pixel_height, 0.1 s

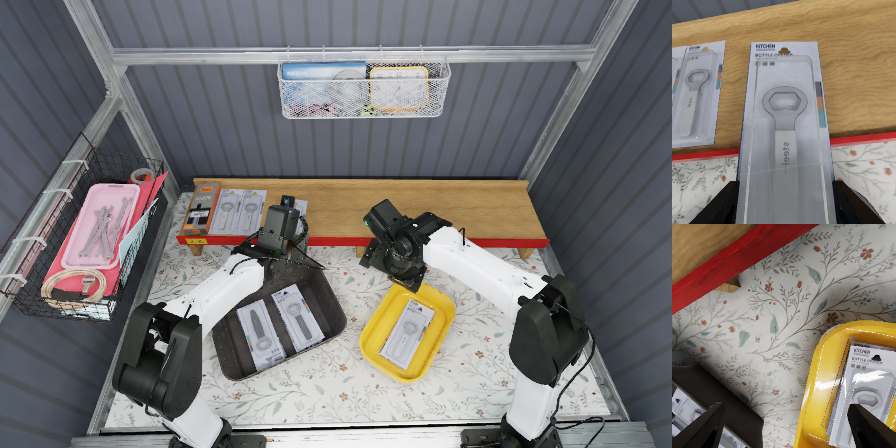R 117 761 456, -8 96 27, 88 19 -43, 87. L -129 747 543, -1 69 72, 99 12 -10, 67. Camera 902, -1 78 62, 100 1 0

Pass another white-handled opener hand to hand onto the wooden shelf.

R400278138496503493499 L285223167500496492487
